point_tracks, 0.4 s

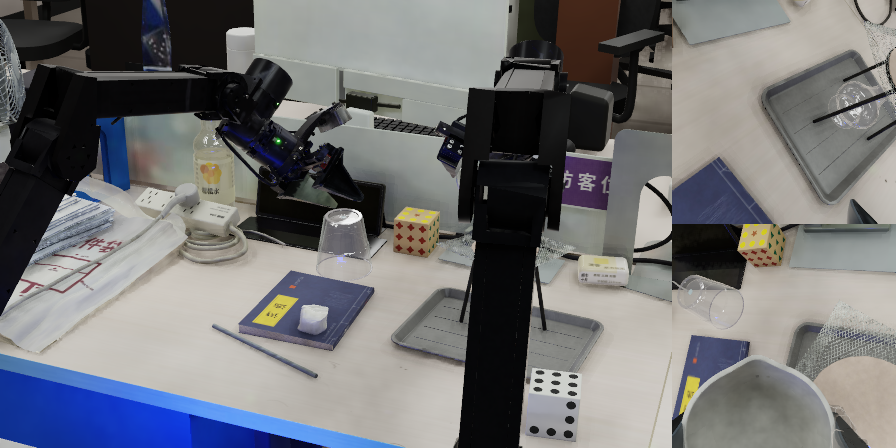R 181 -49 1349, -19 38 91, 90 44 0, 66. L 8 -35 1472, 78 56 29, 40 -9 -91, 86. Camera 699, 0 -92 -39
0: (512.8, 142.2, 1.240)
1: (449.4, 169.7, 1.349)
2: (511.2, 200.4, 1.349)
10: (272.3, 147.5, 1.437)
11: (358.3, 194.2, 1.424)
12: (326.6, 202.7, 1.521)

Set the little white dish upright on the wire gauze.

0: (512.8, 136.9, 1.251)
1: (462.5, 187.5, 1.355)
2: (523.9, 206.1, 1.346)
10: (256.4, 156.9, 1.473)
11: (338.2, 207.3, 1.474)
12: (310.1, 195.9, 1.572)
